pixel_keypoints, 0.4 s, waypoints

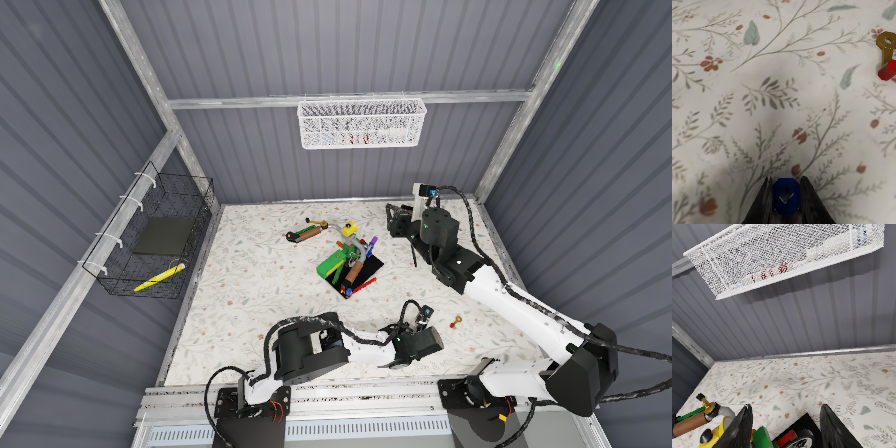R 163 -43 758, -32 -59 74, 91 2 41, 47. L 240 333 867, 41 4 91, 79 48 -38, 21. Camera 898, -1 -64 -77

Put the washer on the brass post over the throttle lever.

R583517500548476498571477502 L578694384591672400584665393
